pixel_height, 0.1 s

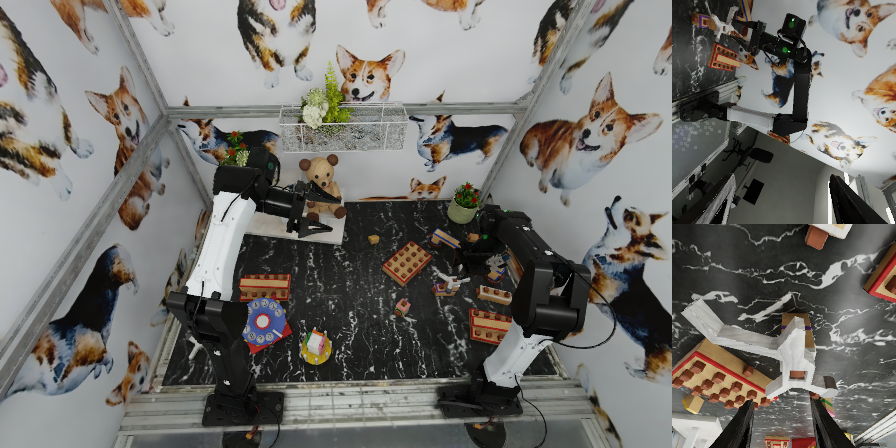R 378 772 473, -26 97 2, 6 4 -100, 42. L -13 465 430, 96 26 -7, 26 -90 33, 67. Camera 884, 0 76 65, 100 0 0

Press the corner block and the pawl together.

R459262143508483495505 L331215419500500500501
